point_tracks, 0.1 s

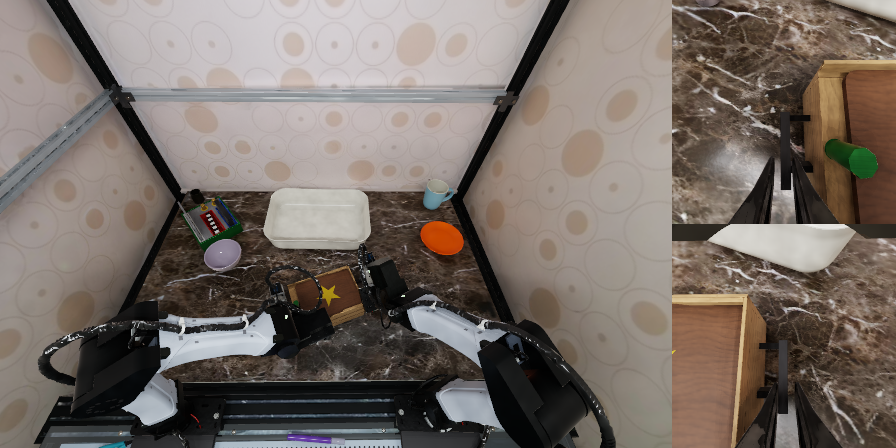R 98 195 797, -22 9 97, 93 -27 24, 18. L -139 263 738, -21 9 97, 94 -26 23, 19. Camera 795, 1 -64 -77
0: (385.2, 297.0, 0.680)
1: (363.2, 292.2, 0.792)
2: (374.8, 287.9, 0.801)
10: (286.7, 333.8, 0.621)
11: (292.2, 317.8, 0.743)
12: (278.3, 322.6, 0.734)

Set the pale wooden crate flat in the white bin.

0: (385.2, 297.1, 0.681)
1: (363.1, 292.2, 0.793)
2: (374.6, 287.9, 0.802)
10: (286.5, 333.9, 0.622)
11: (291.8, 318.0, 0.743)
12: (278.1, 322.7, 0.734)
